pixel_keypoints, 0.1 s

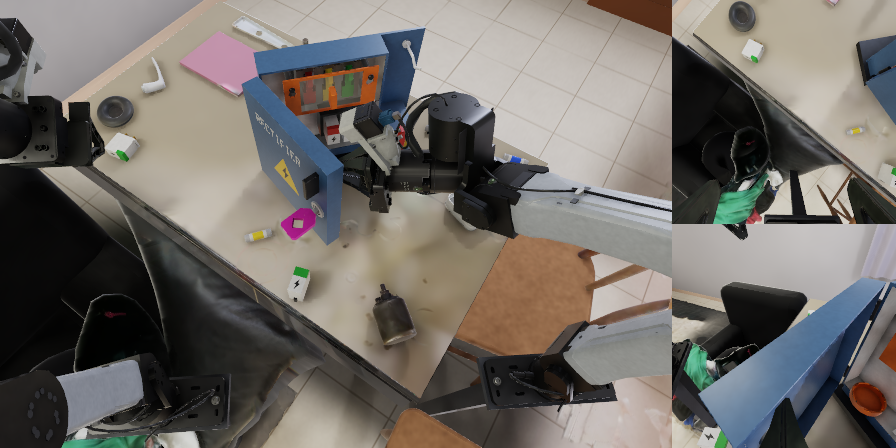R -9 -77 576, -96 -4 28, 18 -87 46, 0. L -333 -91 480, -7 0 100, 100 -6 7, 92. Camera 693, 2 -47 -88

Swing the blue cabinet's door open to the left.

R561440481476440491480423490 L144348500272383500175390500
